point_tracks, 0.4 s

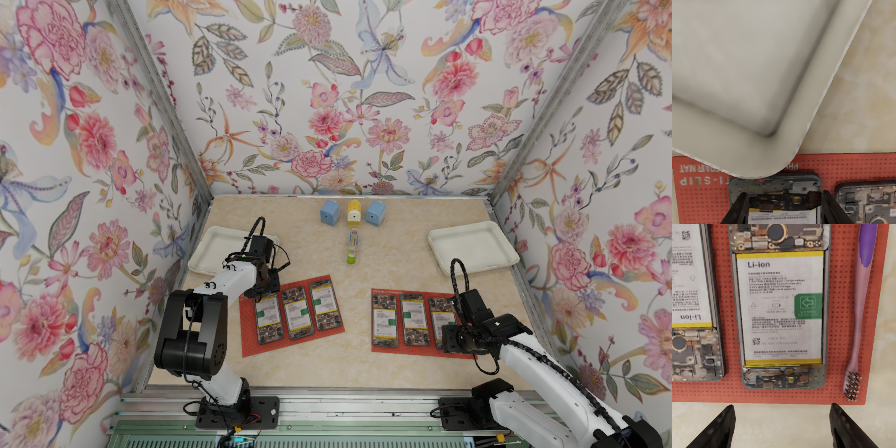R 326 322 841, 0 42 91, 100 4 -2, 57. L -220 199 958, -6 38 92, 97 -20 15, 46. Camera 913, 1 -63 -78
0: (472.6, 338.1, 0.732)
1: (440.8, 340.9, 0.842)
2: (468.9, 342.4, 0.840)
10: (258.9, 279.5, 0.847)
11: (276.0, 285.4, 0.963)
12: (254.7, 290.4, 0.953)

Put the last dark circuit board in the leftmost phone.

0: (472.6, 338.1, 0.732)
1: (440.9, 341.0, 0.842)
2: (468.9, 342.4, 0.840)
10: (259.3, 283.3, 0.860)
11: (274.7, 290.5, 0.973)
12: (255.5, 295.0, 0.963)
